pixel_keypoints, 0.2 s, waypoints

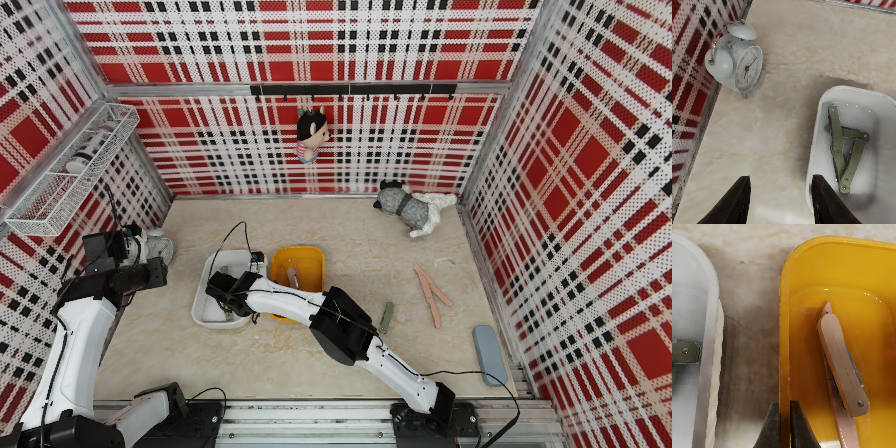R -195 191 931, 12 1 99, 99 -10 -12, 6. L -451 117 783, -13 2 99, 98 -17 13, 42. Camera 902, 0 -64 -77

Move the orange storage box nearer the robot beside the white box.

R419609497432595497438595498 L295581500334567500304575499
